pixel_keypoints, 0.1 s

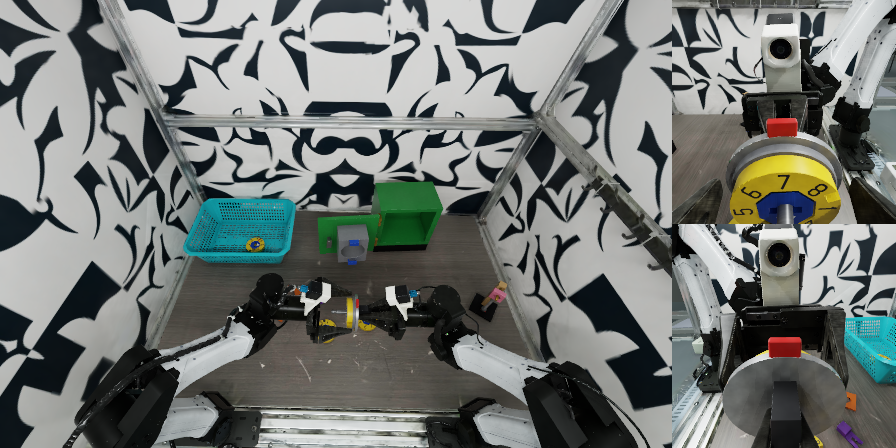R 64 210 662, -100 -2 1, 2 -74 67, 14. L 24 202 653, 100 6 1, -4 76 -64, 89. Camera 873, 1 -65 -76

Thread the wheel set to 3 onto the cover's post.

R577634500527639507526627493 L453625503504667501505596509
